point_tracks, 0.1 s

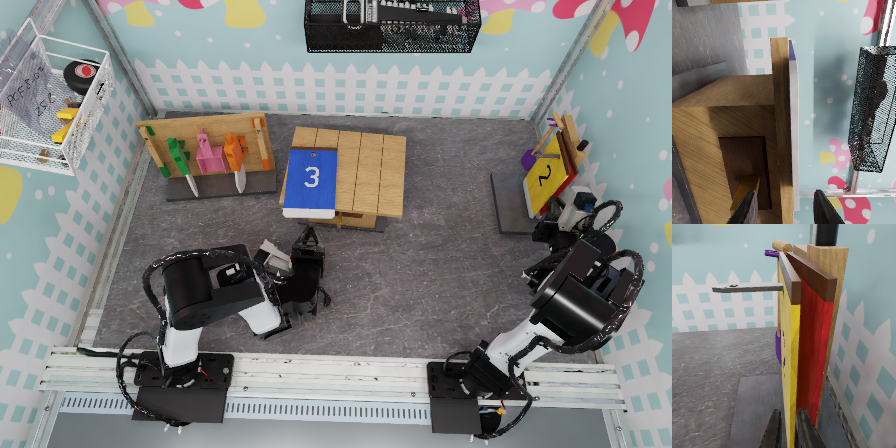R 484 -47 907, 13 -81 57, 99 11 -6, 11. L -53 17 901, 7 -86 50, 3 -50 -87, 33. Camera 922, 0 -48 -87
0: (565.3, 248.6, 0.838)
1: (547.5, 202.1, 0.908)
2: (562.0, 203.6, 0.906)
10: (305.9, 282.9, 0.841)
11: (311.5, 225.8, 0.878)
12: (311.9, 237.5, 0.924)

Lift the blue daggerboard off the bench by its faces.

0: (565.2, 248.6, 0.839)
1: (547.6, 202.1, 0.908)
2: (561.8, 203.5, 0.906)
10: (303.1, 280.5, 0.838)
11: (307.0, 222.8, 0.872)
12: (308.3, 234.6, 0.919)
